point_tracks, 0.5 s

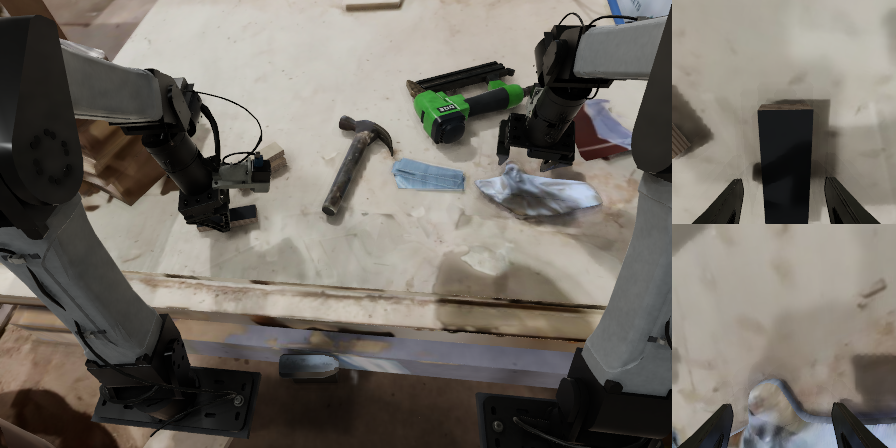R 341 -112 709, 9 42 90, 96 19 -19, 72. L -197 -18 680, 21 55 81, 18 79 -59, 58. Camera 560, -5 -57 -82
0: (549.3, 119.0, 0.601)
1: (496.5, 158.6, 0.718)
2: (549.7, 166.5, 0.701)
10: (188.2, 168.0, 0.583)
11: (223.9, 231.5, 0.657)
12: (223.6, 197.1, 0.702)

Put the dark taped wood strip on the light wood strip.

0: (544.3, 129.8, 0.615)
1: (505.4, 169.7, 0.727)
2: (533.5, 173.9, 0.718)
10: (190.7, 172.6, 0.591)
11: (226.3, 224.6, 0.678)
12: (225.9, 209.2, 0.698)
